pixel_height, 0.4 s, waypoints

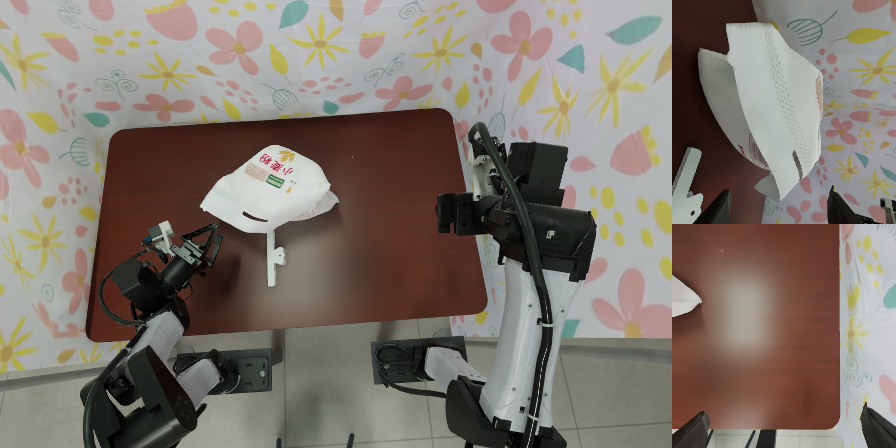R 226 590 216, -3 89 46, 100 0 8, 92. L -278 767 217, 55 17 82, 13 -98 11, 55. Camera 909, -1 95 30, 100 1 0

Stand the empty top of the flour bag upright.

L218236142497503492499
